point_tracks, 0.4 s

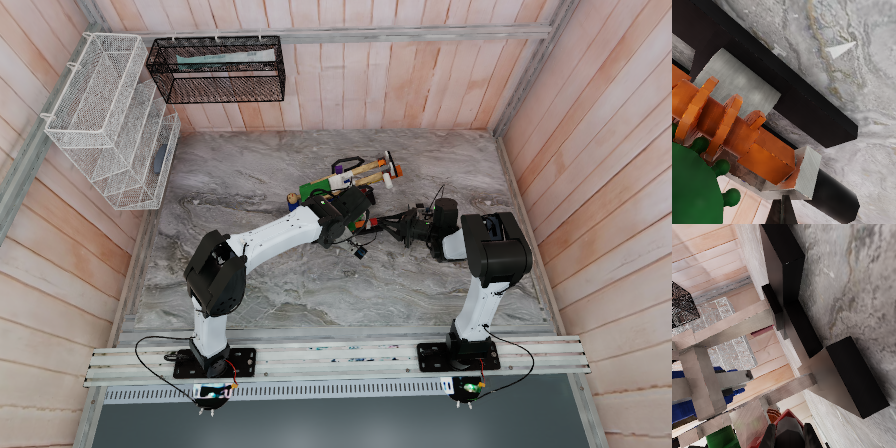R 139 -6 1044, -87 -21 44, 9 81 58, 15. L -20 4 981, -6 -1 100, -65 76 -3, 0. Camera 966, -1 -49 -87
0: (424.5, 231.2, 0.991)
1: (383.8, 216.9, 1.034)
2: (384.0, 226.8, 1.054)
10: (330.8, 226.0, 0.861)
11: (326.4, 228.2, 0.980)
12: (331.2, 222.6, 0.981)

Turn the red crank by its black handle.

0: (424.4, 242.9, 1.000)
1: (383.3, 231.5, 1.045)
2: (383.7, 240.3, 1.060)
10: (330.1, 228.9, 0.873)
11: (325.2, 232.8, 0.992)
12: (329.9, 227.3, 0.993)
